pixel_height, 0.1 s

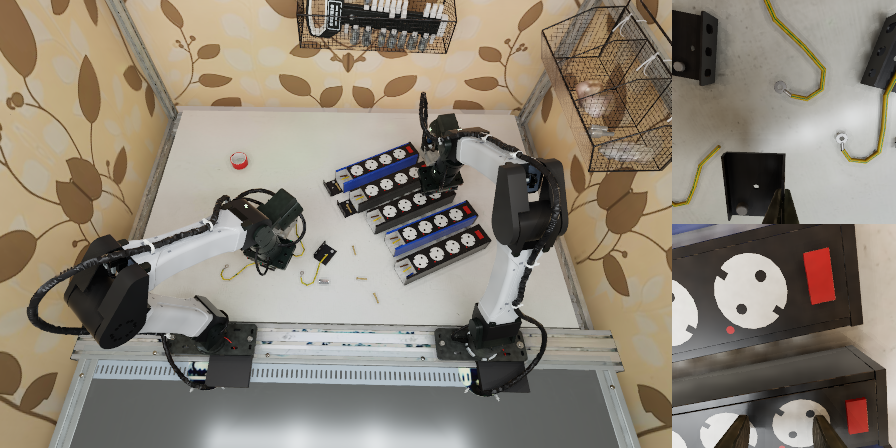R 258 825 578, -4 98 18, 97 0 23, 40. L -143 812 367, 6 99 15, 92 0 -38, 2. Camera 884, 0 87 50, 100 0 0

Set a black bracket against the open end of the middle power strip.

R431192053499500500499 L286255076501527499498
